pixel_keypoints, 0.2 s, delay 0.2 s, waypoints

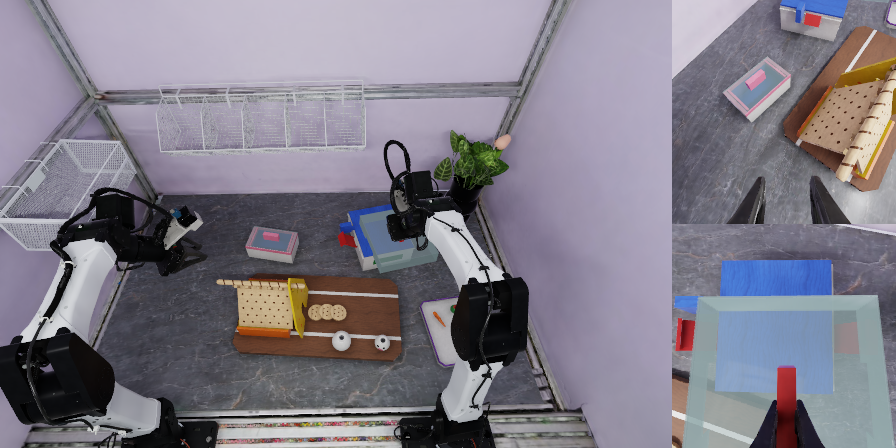R 167 14 922, -14 16 98, 97 -18 16, 12. L -321 65 804, 62 11 78, 54 66 -53, 31. Camera 881, -1 -64 -77

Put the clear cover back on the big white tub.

R569484525551498522558497520 L311537500368555498361528502
